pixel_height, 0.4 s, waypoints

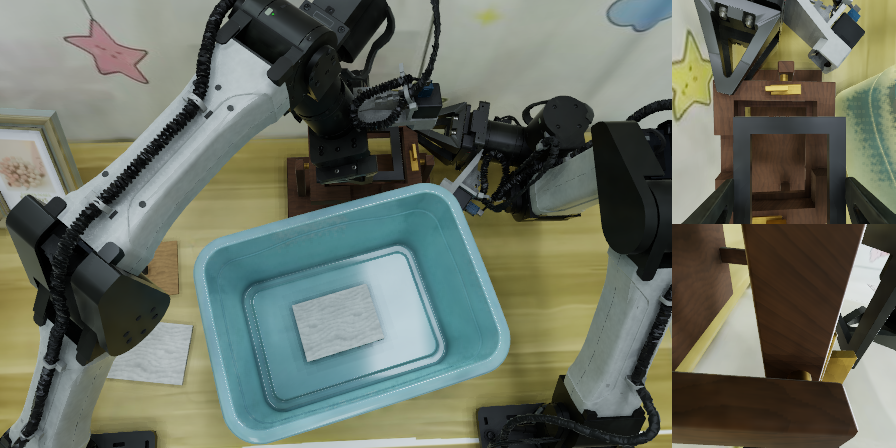R 127 623 359, -98 -1 19, -1 -100 -10, 20. L 47 568 296, 39 92 4, 6 2 -100, 79. Camera 726, 3 95 33, 100 -3 0

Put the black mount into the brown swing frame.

R415126106503500500489 L367147150501501498480
